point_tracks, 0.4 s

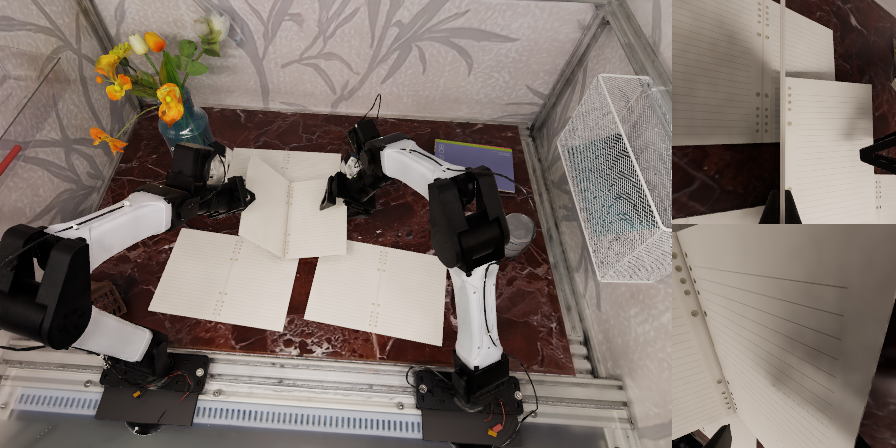R -2 -33 962, -54 45 71, 84 31 44, 64. L -189 -59 905, 48 -8 88, 85 -23 -48, 2. Camera 860, 2 -53 -85
0: (365.3, 182.9, 0.876)
1: (319.6, 203.8, 0.943)
2: (350.0, 215.5, 0.980)
10: (209.4, 198.6, 0.800)
11: (253.8, 195.6, 0.900)
12: (246.3, 198.2, 0.910)

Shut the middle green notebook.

0: (360.0, 175.2, 0.849)
1: (311.3, 195.9, 0.911)
2: (341.8, 209.2, 0.951)
10: (211.4, 194.2, 0.808)
11: (255.8, 196.2, 0.908)
12: (249.1, 198.8, 0.917)
